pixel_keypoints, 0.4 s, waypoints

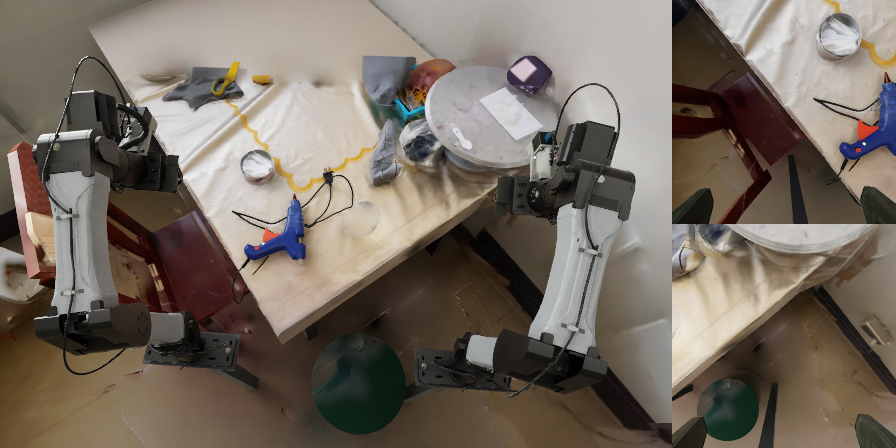R 357 -44 770, 3 2 100, 100 8 -3, 92. L -354 -94 788, 3 1 100, 100 6 -3, 92. Camera 956, 0 -46 -89

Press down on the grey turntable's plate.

R711442529662451522695452527 L303410547346424541321422539
